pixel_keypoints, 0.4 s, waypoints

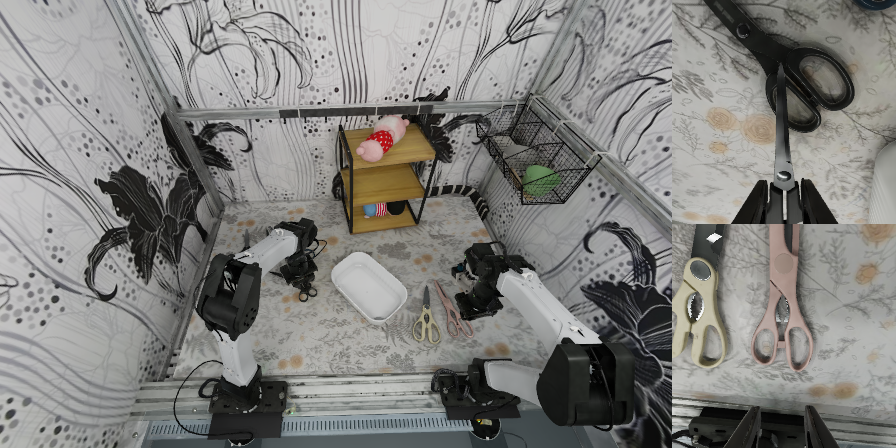R 380 258 777, 7 67 74, 98 -20 9, 33. L -110 193 887, 4 68 73, 87 -39 31, 22. Camera 874, -3 -65 -76

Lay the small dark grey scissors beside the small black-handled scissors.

L425554534437581531433586539
